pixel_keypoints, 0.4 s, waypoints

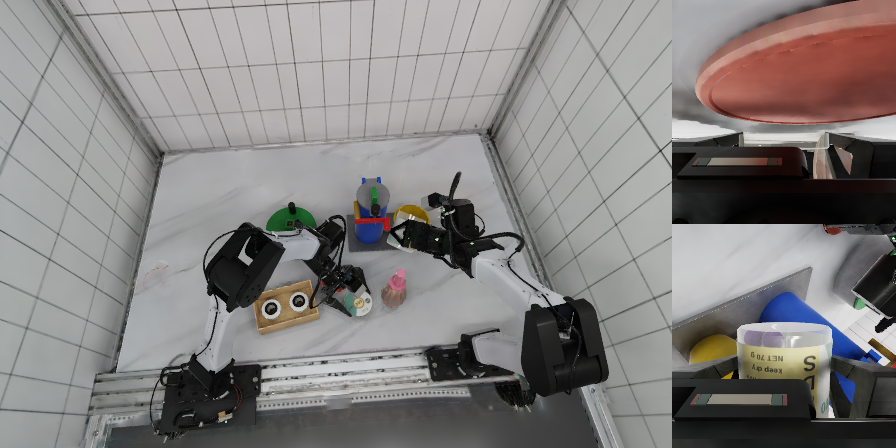R 179 28 931, -58 -11 81, -78 -22 -59, 73. L 56 206 943, 67 72 15, 65 -68 34, 76. Camera 933, -2 -50 -86

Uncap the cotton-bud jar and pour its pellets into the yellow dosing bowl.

R605526500578521498557510503 L490570502530600502509636504
